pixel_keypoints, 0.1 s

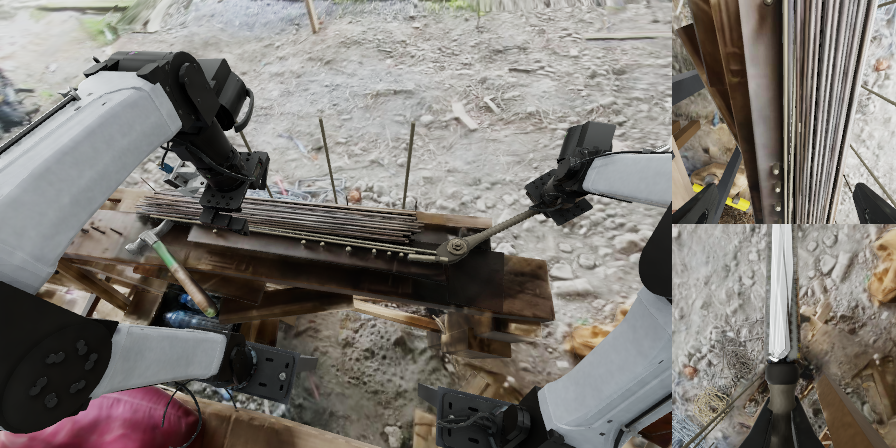R 483 -43 623, 45 14 88, 44 83 -35, 12. L -151 -30 490, 11 46 88, 20 -88 43, 94. Camera 563, -10 -45 -89

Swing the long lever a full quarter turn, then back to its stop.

R711436527697454519704462524 L385410500426435502405520498
